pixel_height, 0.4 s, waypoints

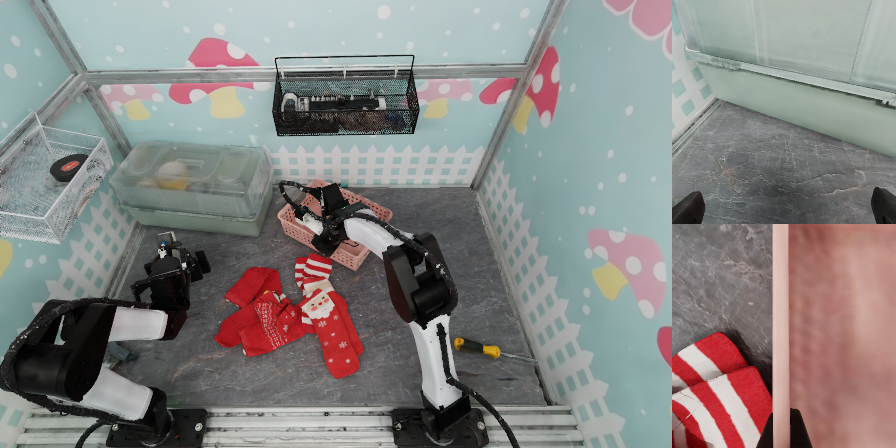R -39 804 570, -33 89 32, 55 -10 83, 5. L -413 763 505, -32 29 90, 95 2 33, 94. Camera 881, 0 78 62, 100 0 0

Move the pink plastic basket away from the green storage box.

R321239090504501502495
